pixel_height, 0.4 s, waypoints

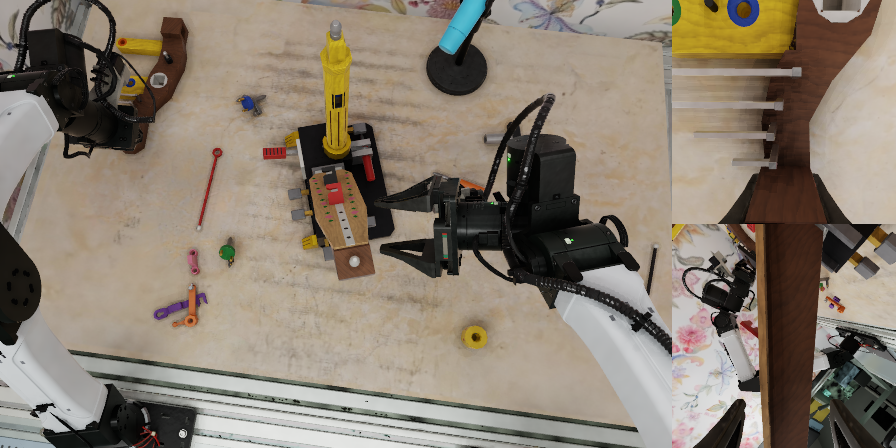R 60 557 142, -94 32 9, 14 62 -77, 60. L -364 729 348, 3 97 26, 100 -1 -9, 33. Camera 764, -1 97 25, 100 1 0

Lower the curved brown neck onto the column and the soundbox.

R387226207500500500501 L115129073500500500467
